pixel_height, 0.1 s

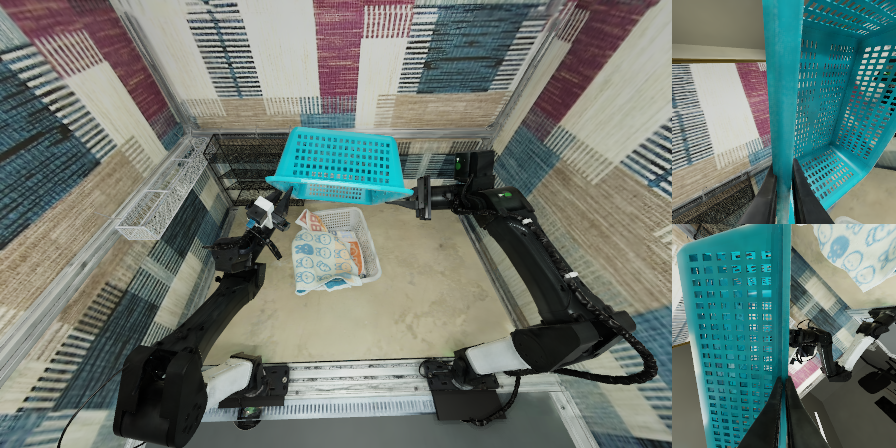R 132 376 379, -97 21 14, 3 65 -76, 6. L -123 346 389, 54 -53 65, 84 38 -39, 13. Camera 793, -1 78 63, 100 1 0

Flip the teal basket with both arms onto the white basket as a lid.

R391201418501499500494 L287190445500500500534
